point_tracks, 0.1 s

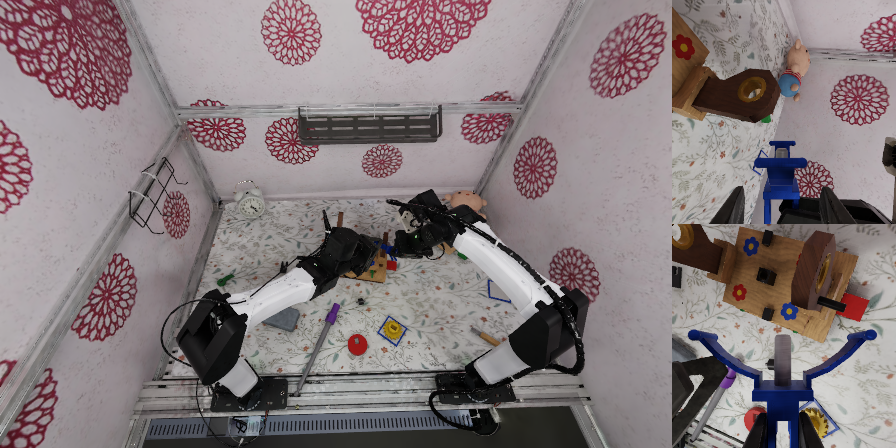R 174 82 796, -37 38 85, 93 11 36, 16. L 115 68 804, 69 -21 69, 31 -78 -54, 44. Camera 891, -1 -64 -77
0: (423.7, 238.5, 0.694)
1: (391.5, 252.2, 0.789)
2: (402.1, 253.0, 0.802)
10: (348.3, 259.7, 0.721)
11: (380.2, 239.2, 0.787)
12: (371.6, 255.5, 0.821)

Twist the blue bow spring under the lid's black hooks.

0: (423.7, 238.5, 0.695)
1: (393.9, 252.4, 0.793)
2: (399.8, 252.8, 0.800)
10: (349.9, 260.5, 0.719)
11: (381.6, 239.7, 0.785)
12: (372.9, 256.0, 0.820)
